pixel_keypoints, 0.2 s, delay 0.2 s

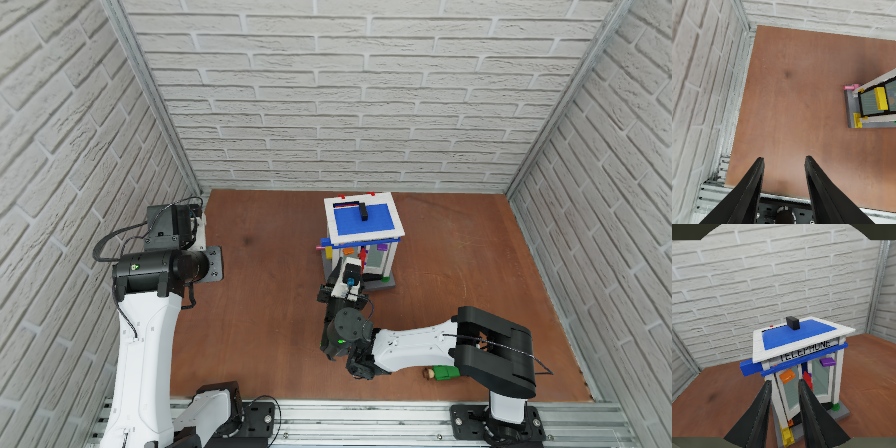R 26 92 750, 15 -79 59, 97 22 5, 27. L -273 84 703, -8 8 99, 99 -9 9, 41. Camera 897, 1 -62 -78

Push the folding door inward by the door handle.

R505660558506584555522590552 L352563500386557500360561501
